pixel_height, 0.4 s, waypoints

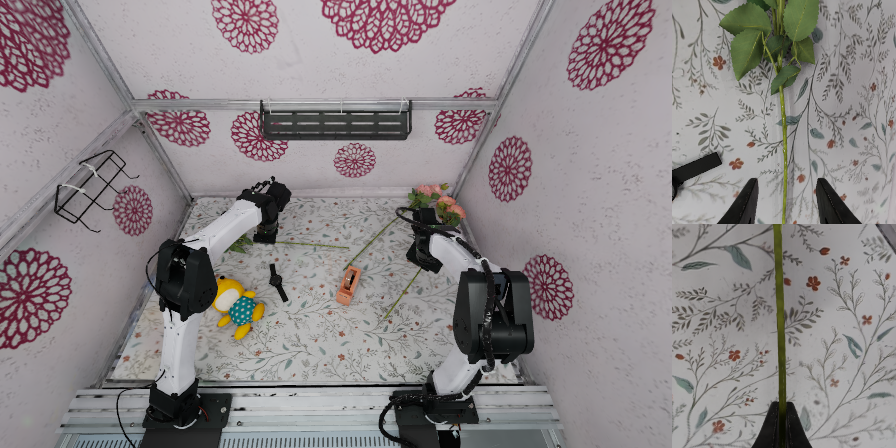R 285 718 438, 26 93 27, 78 -4 -62, 3. L -241 694 533, -28 90 33, 2 -34 94, 41. Camera 797, 0 77 64, 100 0 0

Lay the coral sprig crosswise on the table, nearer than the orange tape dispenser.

R427258102506499500497 L264233115502500499501
